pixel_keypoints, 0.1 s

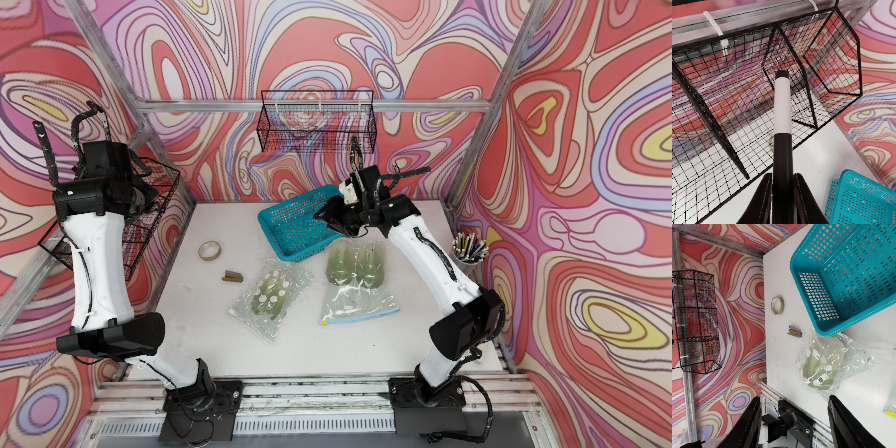R -33 -9 739, -72 13 68, 65 47 60, 45. L -492 -52 679, -46 1 89, 55 -79 29, 13. Camera 897, 0 -64 -77

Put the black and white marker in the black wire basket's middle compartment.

R522489511481494515496509506 L294468506309474504303483509
